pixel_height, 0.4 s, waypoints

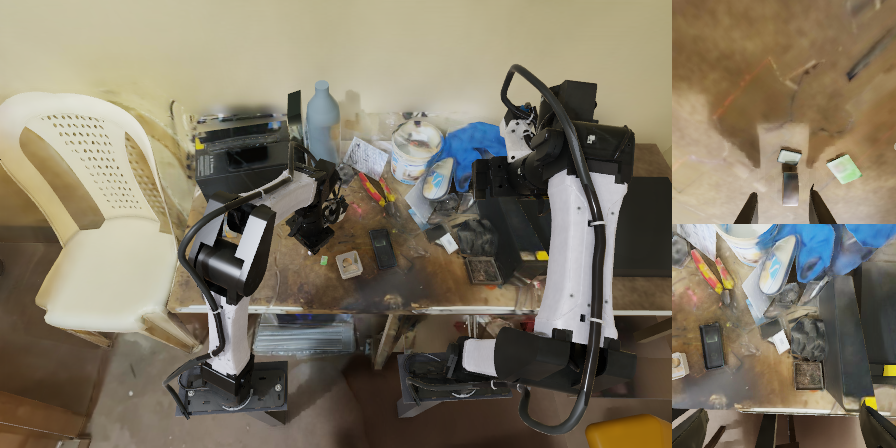R 289 536 411, 0 88 47, 100 -1 2, 92. L -65 816 439, -2 100 -5, 72 -1 -70, 28. Camera 845, 0 85 53, 100 0 0

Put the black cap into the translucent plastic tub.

R499186309500500500500 L311247029500501499495
